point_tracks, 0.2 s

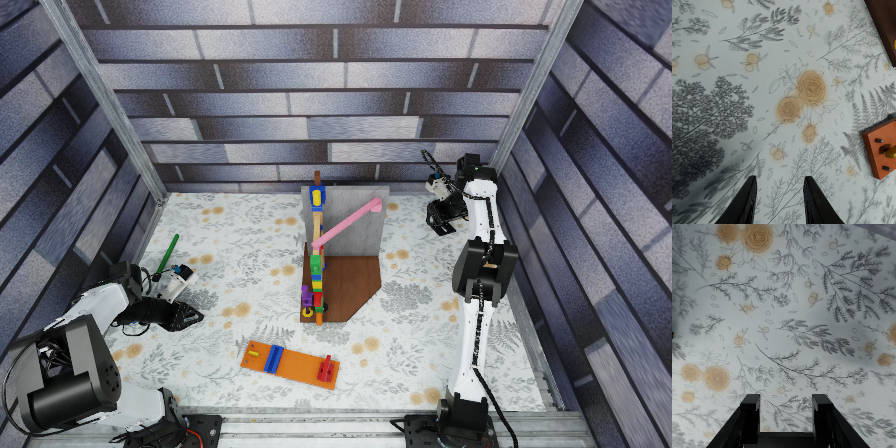R 306 -15 1015, -18 37 91, 93 -25 29, 58. L -362 234 866, 52 31 80, 80 16 -58, 35. Camera 875, 0 -64 -77
0: (457.9, 201.9, 0.906)
1: (426.5, 222.1, 1.004)
2: (448.2, 215.9, 1.026)
10: (150.9, 310.2, 0.770)
11: (201.4, 318.5, 0.850)
12: (189.5, 311.8, 0.882)

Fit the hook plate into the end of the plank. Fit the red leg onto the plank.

0: (457.2, 194.6, 0.806)
1: (426.3, 216.8, 0.905)
2: (436.5, 212.6, 0.920)
10: (150.8, 310.3, 0.770)
11: (201.5, 318.6, 0.850)
12: (189.5, 311.8, 0.882)
